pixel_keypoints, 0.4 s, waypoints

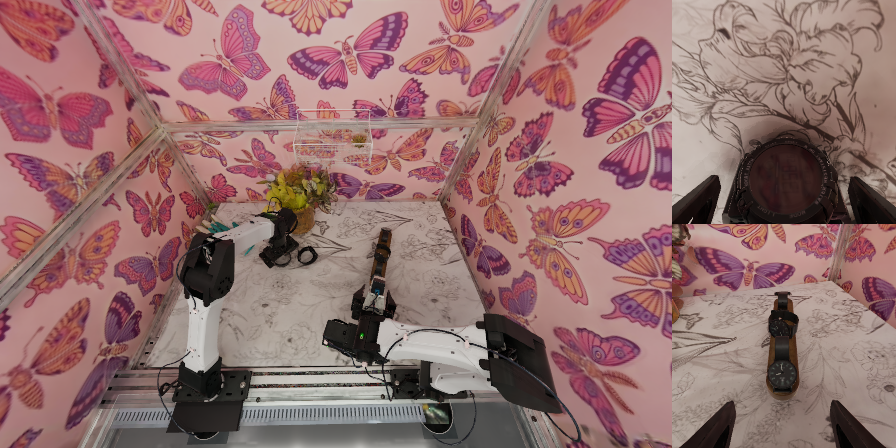R 117 201 656, 28 -49 83, 96 21 -20, 69. L -222 134 897, -12 55 83, 69 -55 47, 94. Camera 798, -1 -64 -77

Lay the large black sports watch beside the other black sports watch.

R533654501524595502556609499 L435514421451524436425554425
